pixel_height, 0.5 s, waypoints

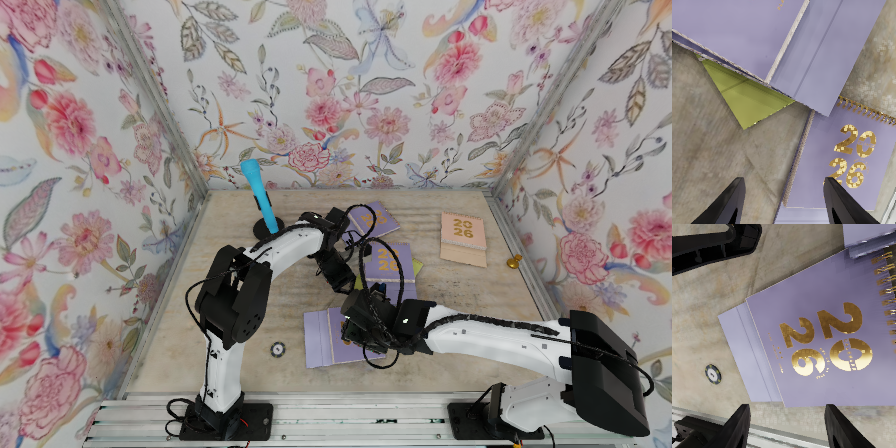R 45 708 235, -36 90 26, 88 41 -22, 52. L 28 724 374, 38 91 -14, 41 -30 -86, 54. Camera 798, 0 77 64, 100 0 0

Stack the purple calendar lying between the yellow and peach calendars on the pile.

R352361056508526510499 L346302058475532482499
